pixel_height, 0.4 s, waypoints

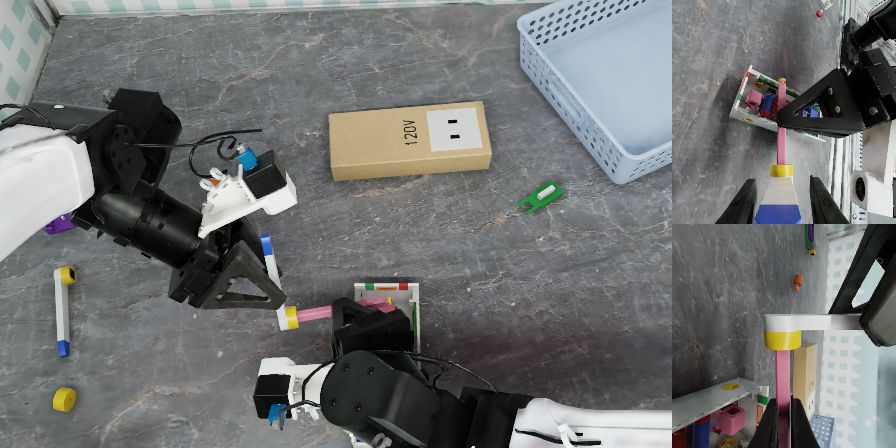R -46 614 224, -41 46 79, -4 -87 49, 9. L -119 571 243, 72 65 -24, 16 -49 -86, 38. Camera 713, -8 88 47, 100 9 0

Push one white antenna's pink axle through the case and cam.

R345315099500500500494 L268284142500500500478
